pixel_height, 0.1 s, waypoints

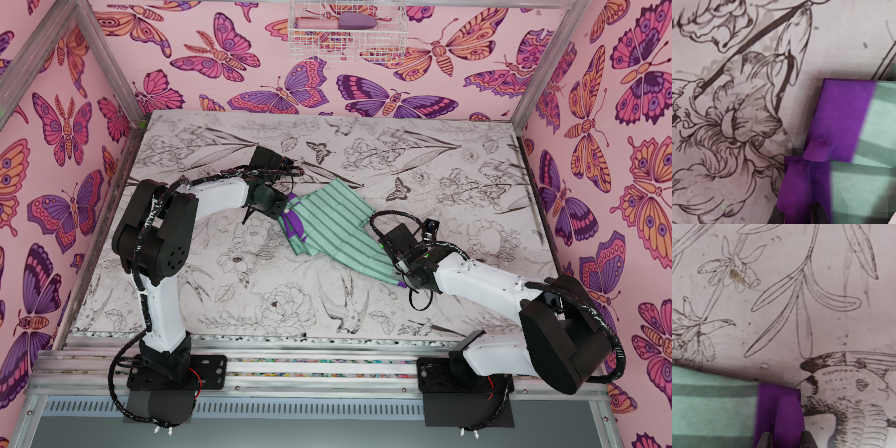R 208 880 415, 19 86 48, 94 -2 -34, 11. L -146 897 604, 11 89 44, 86 14 -49, 11. Camera 926, 2 86 52, 100 -2 0

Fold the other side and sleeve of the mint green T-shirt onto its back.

R417268037517507494489 L273203029500500500489
